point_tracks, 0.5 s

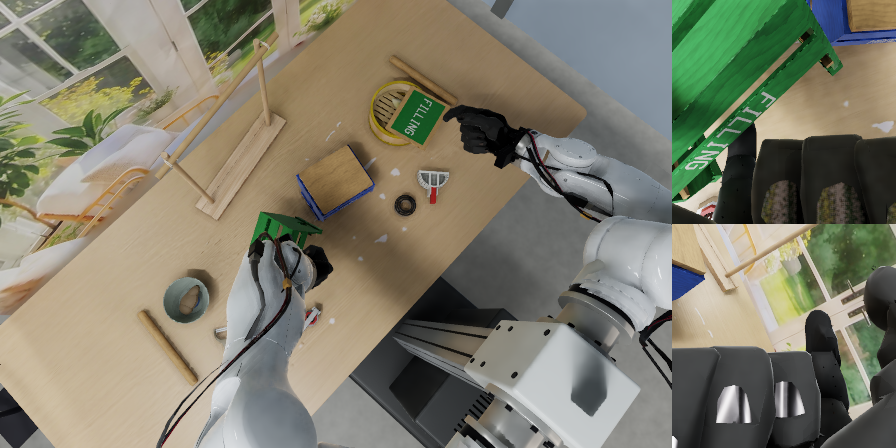R 245 -221 900, -82 -37 -43, 34 29 -89, 26, tips -6 -134 177, 0 -180 182, 3 -140 115, 13 -136 104, 23 -130 90. L -102 77 958, -61 -26 75, 74 14 66, 44, tips -37 123 185, -33 189 186, -9 137 114, 2 136 103, 13 133 91. Camera 1130, 1 -20 -98
0: (491.5, 144.3, 0.952)
1: (447.1, 117.8, 0.921)
2: (460.0, 119.3, 0.880)
3: (-0.006, -0.134, 0.177)
4: (0.000, -0.180, 0.182)
5: (0.003, -0.140, 0.115)
6: (0.013, -0.136, 0.104)
7: (0.023, -0.130, 0.090)
10: (321.9, 278.0, 0.868)
11: (301.7, 260.0, 0.979)
12: (278.4, 257.5, 0.937)
13: (-0.037, 0.123, 0.185)
14: (-0.033, 0.189, 0.186)
15: (-0.009, 0.137, 0.114)
16: (0.002, 0.136, 0.103)
17: (0.013, 0.133, 0.091)

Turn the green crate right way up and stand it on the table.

0: (481.2, 132.6, 0.929)
1: (436.2, 119.7, 0.876)
2: (453.8, 125.9, 0.840)
3: (-0.005, -0.135, 0.177)
10: (303.7, 267.0, 0.822)
11: (295.8, 250.8, 0.939)
12: (275.7, 252.2, 0.921)
14: (-0.034, 0.190, 0.187)
